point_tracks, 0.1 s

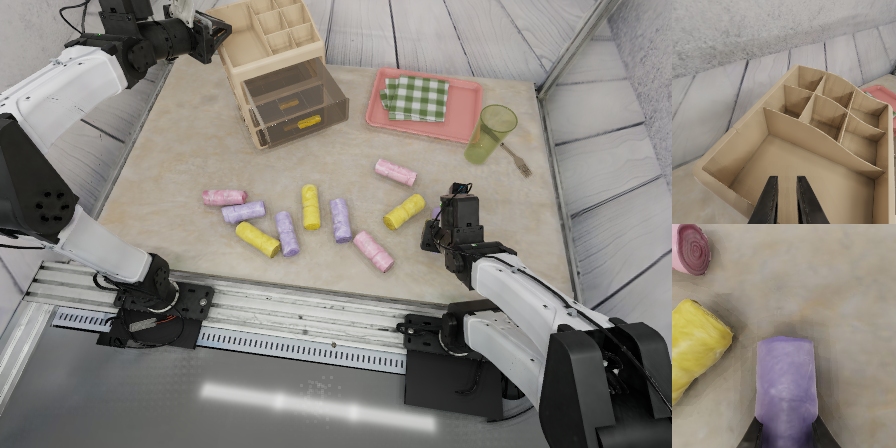R 241 16 754, 11 -18 98, 98 18 -7, 27. L -224 -387 640, 55 -54 63, 80 55 -23, 13. Camera 708, 0 -42 -91
0: (452.4, 243.0, 0.637)
1: (429.7, 228.9, 0.756)
2: (450.0, 232.5, 0.752)
10: (169.2, 38.6, 0.564)
11: (228.7, 31.2, 0.636)
12: (216.7, 24.4, 0.644)

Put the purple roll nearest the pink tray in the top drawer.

0: (452.3, 244.4, 0.636)
1: (430.9, 230.9, 0.756)
2: (448.8, 234.0, 0.752)
10: (172.6, 45.9, 0.579)
11: (230.0, 40.7, 0.655)
12: (218.6, 34.7, 0.663)
